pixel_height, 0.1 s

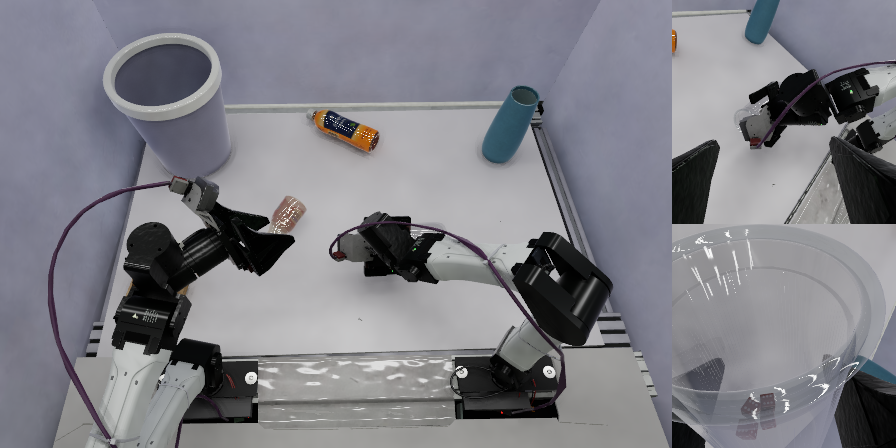R 136 894 470, -15 76 64, -1 -64 77, 78. L -104 636 356, 76 3 65, 58 -47 -67, 86. Camera 956, 0 87 50, 100 0 0

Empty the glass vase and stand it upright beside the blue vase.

R410220080512495458459 L275224290489501520500
